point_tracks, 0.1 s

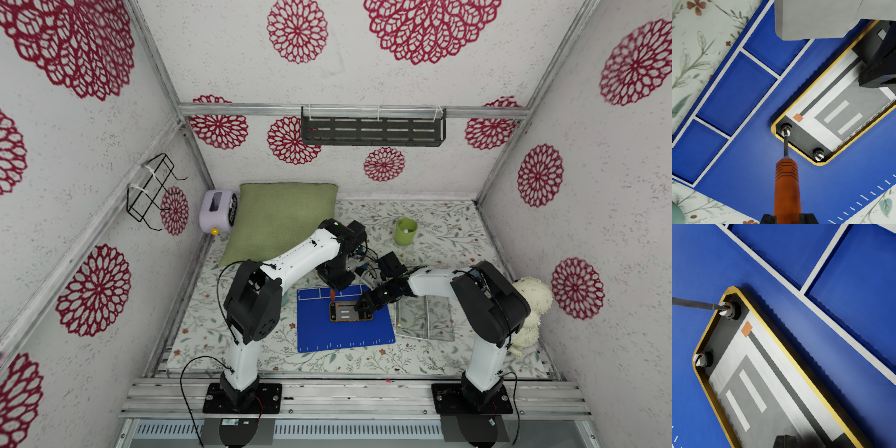R 70 272 892, -72 53 44, 53 1 85, 0. L -4 192 832, -3 69 73, 69 54 -49, 13. Camera 868, 2 -66 -75
0: (387.3, 292.1, 0.839)
1: (356.2, 308.6, 0.883)
2: (359.0, 307.1, 0.900)
10: (335.5, 264.5, 0.745)
11: (338.3, 291.1, 0.824)
12: (330.8, 284.0, 0.840)

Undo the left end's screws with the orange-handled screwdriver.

0: (387.6, 292.6, 0.841)
1: (357.0, 309.4, 0.887)
2: (359.9, 307.9, 0.903)
10: (336.1, 264.8, 0.747)
11: (335.3, 290.5, 0.827)
12: (333.2, 284.9, 0.840)
